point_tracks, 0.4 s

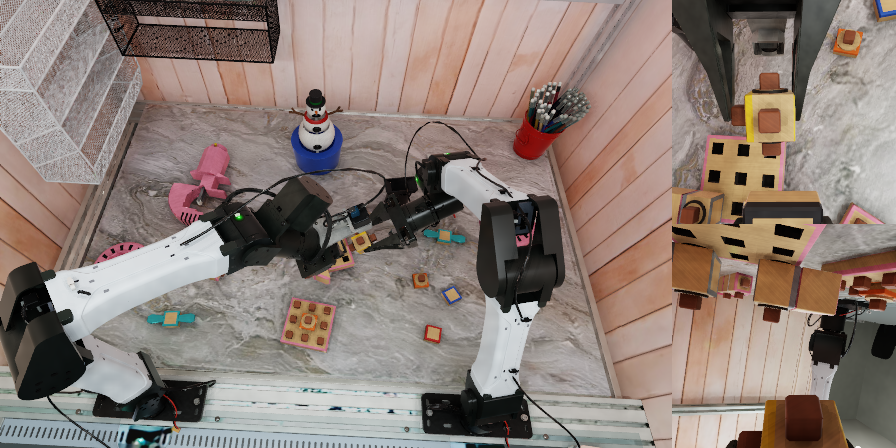R 59 28 819, -89 42 16, 36 88 -32, 42. L -2 42 751, 52 13 84, 35 87 -35, 30. Camera 853, 2 -50 -86
0: (421.8, 212.4, 0.800)
1: (359.8, 224.5, 0.828)
2: (371.7, 252.4, 0.809)
10: (295.1, 240.9, 0.650)
11: (340.0, 259.6, 0.742)
12: (330.4, 234.9, 0.759)

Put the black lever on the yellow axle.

0: (422.7, 211.3, 0.787)
1: (360.7, 226.1, 0.813)
2: (370.3, 248.8, 0.797)
10: (298.2, 235.6, 0.643)
11: (344.3, 249.0, 0.736)
12: (336.5, 229.7, 0.748)
